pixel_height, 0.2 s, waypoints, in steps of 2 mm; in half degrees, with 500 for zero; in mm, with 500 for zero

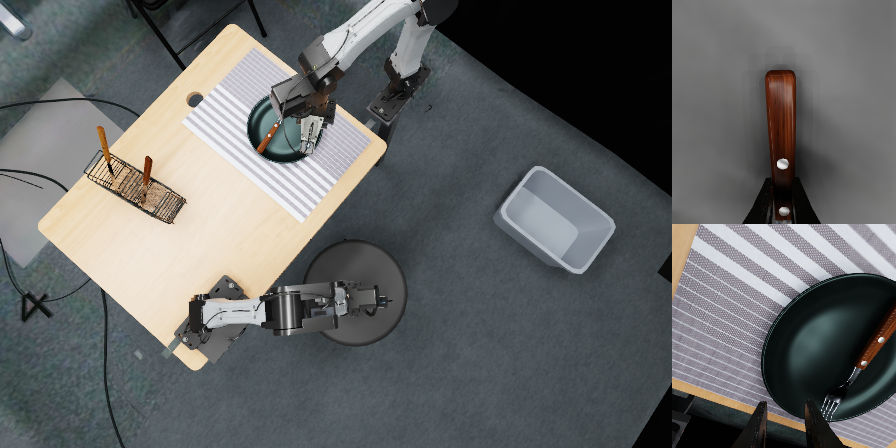R -61 965 407, -11 99 -6, -98 -10 14, 28. L 53 1259 -41, 21 98 -2, -9 0 -100, 14. Camera 1712, 0 99 15, 100 0 0

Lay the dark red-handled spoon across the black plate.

R312124374500500500499 L358298239500500494486
